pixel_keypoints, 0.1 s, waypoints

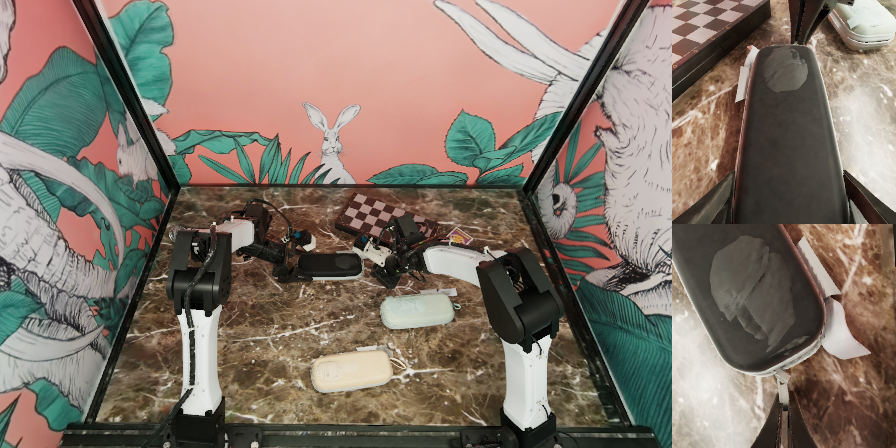R 103 132 1016, -44 32 84, 50 -69 52, 4. L -74 113 1023, 82 37 43, -1 77 -64, 77. Camera 895, 0 -63 -78

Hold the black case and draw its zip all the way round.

R563525547535561522535554519 L433542499472584506473546497
